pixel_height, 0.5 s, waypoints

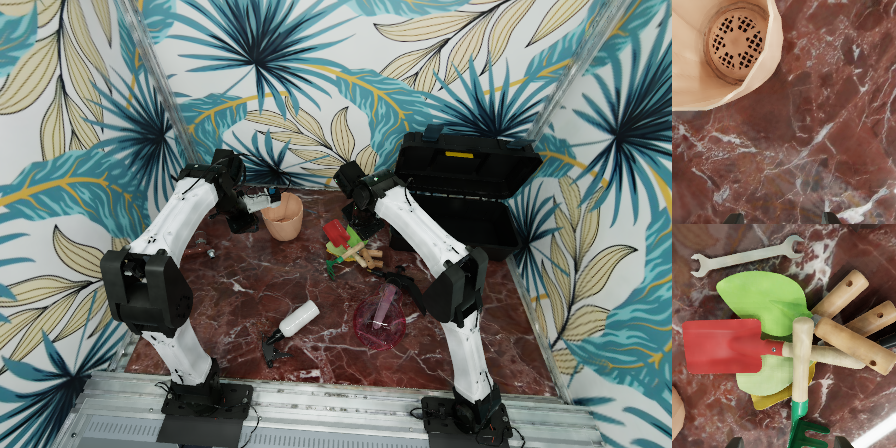R 88 635 508, 3 94 35, 62 25 -75, 42. L -213 625 509, 19 94 29, 45 18 -87, 38. Camera 817, 2 77 63, 100 -3 0

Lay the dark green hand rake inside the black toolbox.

R346240149488509504499 L229230150491509517501
